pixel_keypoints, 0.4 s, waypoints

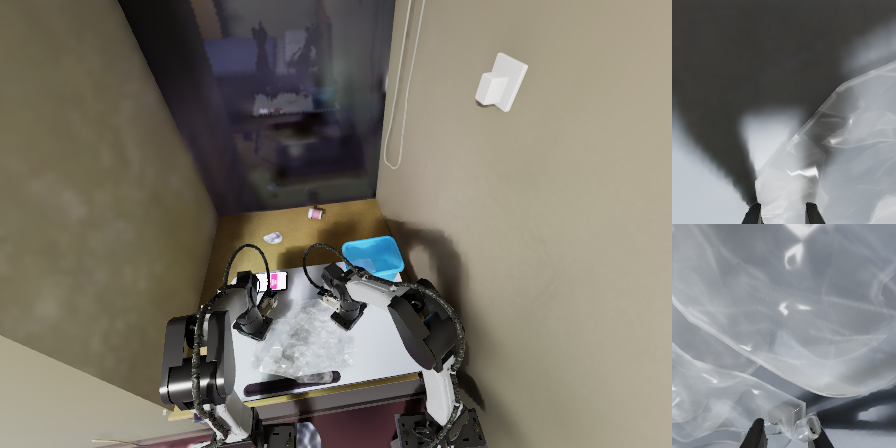R 37 316 871, -1 71 71, 63 -54 55, 25. L -234 344 851, 4 69 72, 93 24 -28, 24. Camera 877, 0 -67 -75

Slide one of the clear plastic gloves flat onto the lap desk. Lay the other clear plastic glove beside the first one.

R513622512510651523514645506 L414642509428668515422664506
